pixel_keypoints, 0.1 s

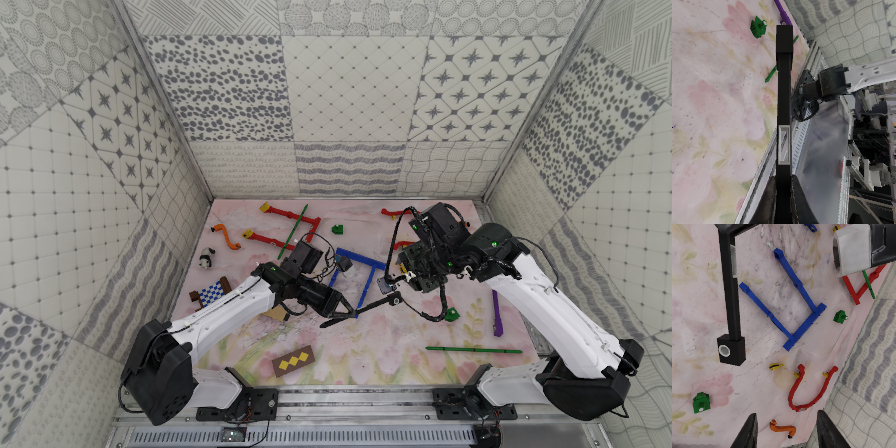R 163 109 679, -30 29 91, -40 -90 15, 42. L 33 220 715, 82 50 28, 34 -3 -94, 11. Camera 881, 0 -64 -77

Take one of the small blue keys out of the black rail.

R600556500575589499562549501 L478617515517642549514636532
